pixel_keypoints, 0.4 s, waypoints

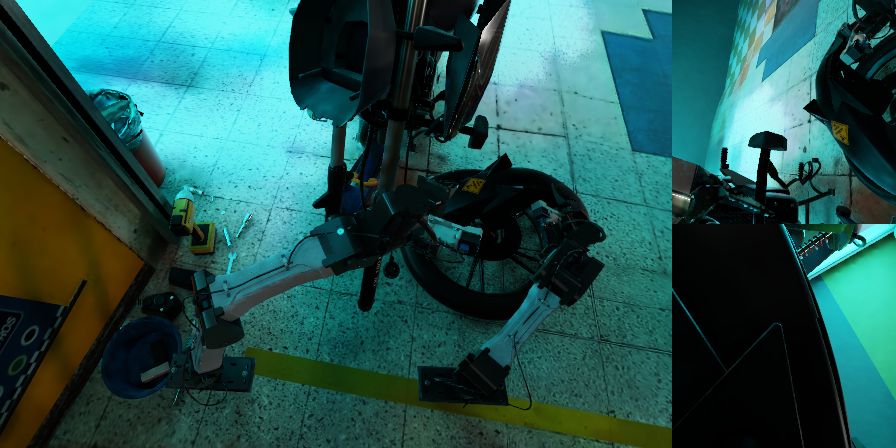R 632 -97 1100, -26 -90 34, 49 -43 -76, 52. L 212 -31 694, 79 -30 54, -3 86 52, 92. Camera 1268, -1 -49 -87

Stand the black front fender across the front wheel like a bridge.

R719502515696453501705445529 L568504501606515502617433498
